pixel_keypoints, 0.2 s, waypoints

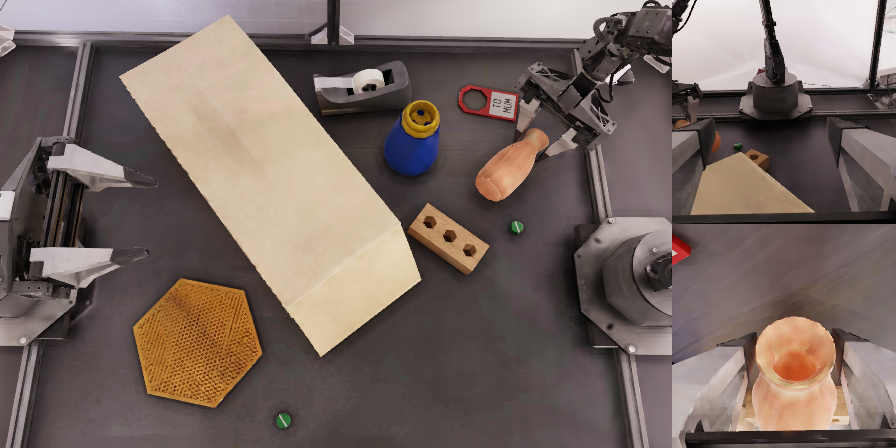R 307 -125 806, -37 58 73, 71 68 -19, 41. L -184 -7 479, 100 0 -5, -2 96 -29, 61. Camera 773, 1 -30 -95

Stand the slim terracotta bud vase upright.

R762283459693362459704374475 L180488500
